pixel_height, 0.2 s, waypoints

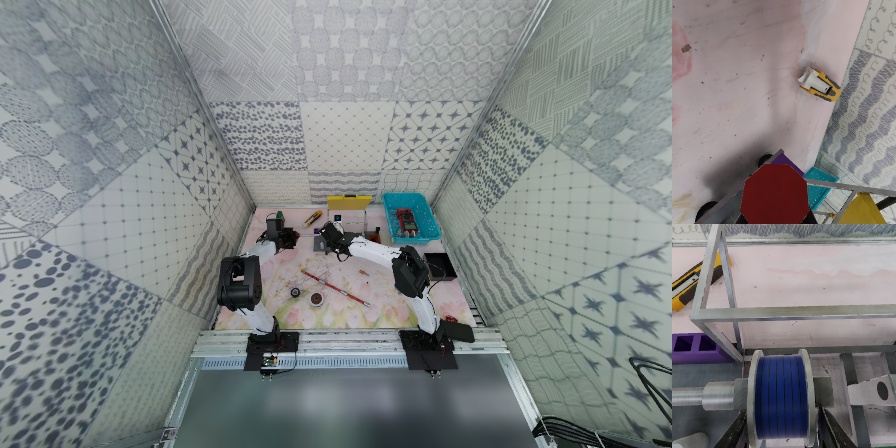R 8 765 547, 0 67 75, 100 0 0, 42. L -204 786 565, 33 67 67, -1 -70 71, 18. Camera 887, 0 77 63, 100 0 0

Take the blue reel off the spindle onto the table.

R338236120499498500479 L296235101501501500486
